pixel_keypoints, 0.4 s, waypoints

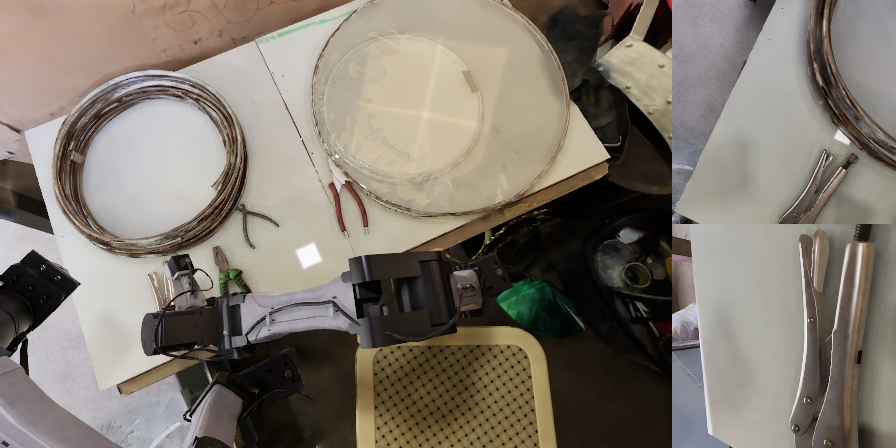R -300 174 710, -70 11 70, 69 -11 71, 23. L -409 95 531, -34 -9 94, 65 -75 16, 80. Camera 796, 0 -21 -98

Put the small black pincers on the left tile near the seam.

R359647391330643433353632422 L160647500231560500173649499
